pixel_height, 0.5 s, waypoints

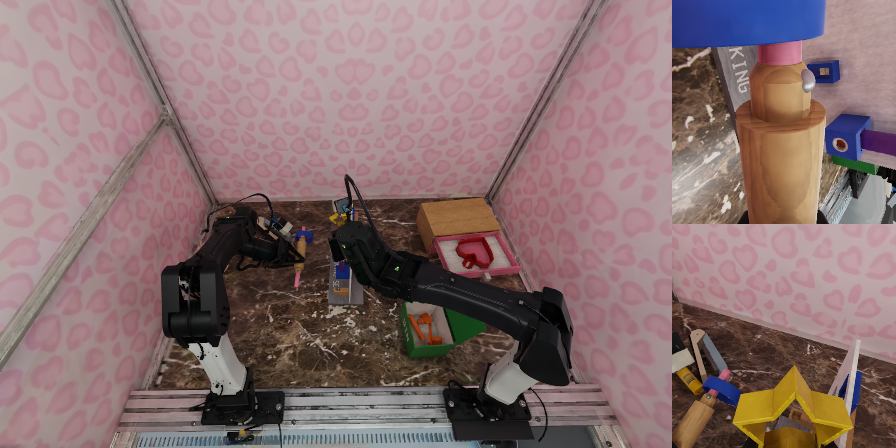R 4 559 456, -28 33 90, 94 -8 33, 27. L -124 719 458, 79 61 7, 61 -77 -18, 27. Camera 873, -1 77 64, 100 2 0

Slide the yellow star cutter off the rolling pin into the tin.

R367211338484507505489 L295271143512523518489
